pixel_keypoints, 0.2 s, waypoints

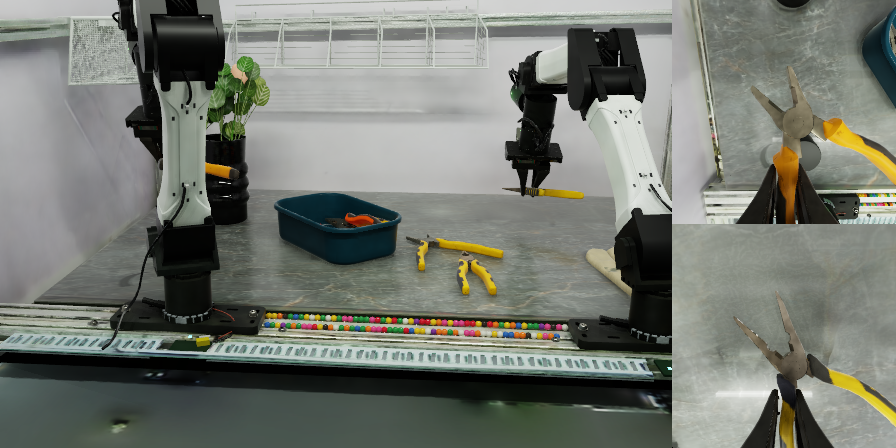R 381 -68 1382, 1 85 52, 99 5 -11, 15. L -269 -97 1135, 1 87 50, 100 4 -9, 18. Camera 394, 0 -96 -28

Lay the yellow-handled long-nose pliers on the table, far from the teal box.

R702392510689474507699474509 L326306500342412501330411499
